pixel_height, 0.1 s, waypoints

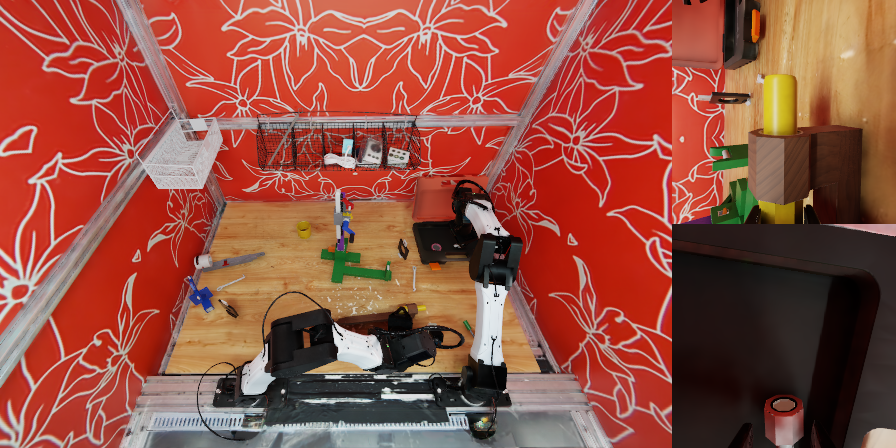R 472 848 631, 25 97 6, 18 1 -98, 31. L 195 823 339, 29 43 85, 6 88 -47, 23. Camera 881, -1 76 65, 100 1 0

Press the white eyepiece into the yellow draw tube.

R460245018499500500499 L402313058499500501490
